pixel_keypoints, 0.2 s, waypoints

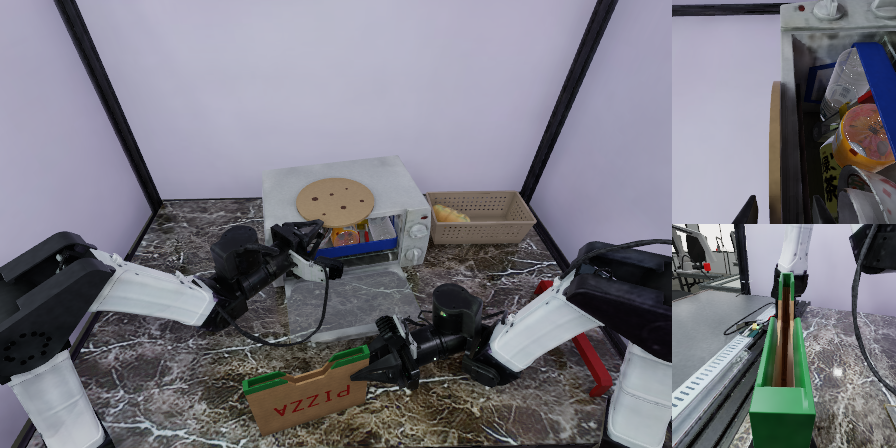R 32 237 580, -95 28 -15, -30 -62 72, 15. L -37 13 716, 68 -49 55, 1 76 65, 31. Camera 684, -2 -75 -66

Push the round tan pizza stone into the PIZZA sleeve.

R586681500521726510518709490 L442547505487516506486483501
